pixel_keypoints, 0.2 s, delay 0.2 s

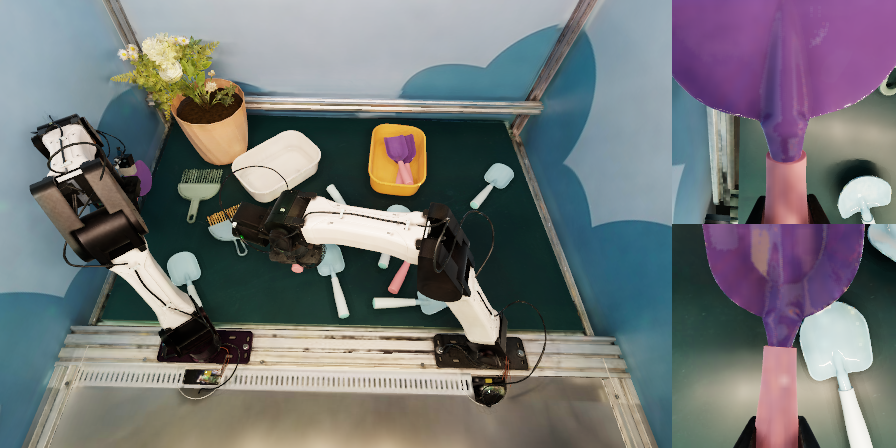R -79 64 796, 1 23 97, 100 6 -3, 22. L -495 -29 848, -2 55 83, 99 -9 8, 22. Camera 820, 2 -54 -84

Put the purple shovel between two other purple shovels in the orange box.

R473498508470516506482517508 L270433500302482500290483501
